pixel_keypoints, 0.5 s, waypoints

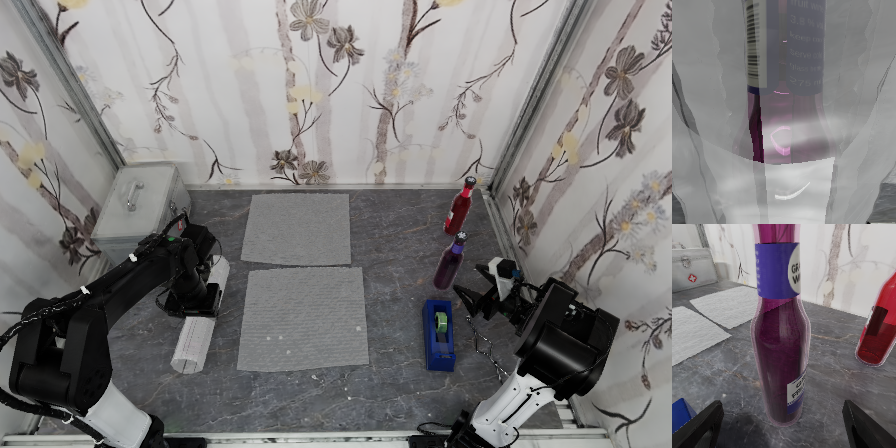R 322 133 917, -65 -46 60, 75 -49 44, 86. L -305 210 873, 0 66 75, 100 2 -1, 55. Camera 891, 1 -63 -78

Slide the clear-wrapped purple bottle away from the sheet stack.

R679627500620600501645565498 L305602509338642509311641509
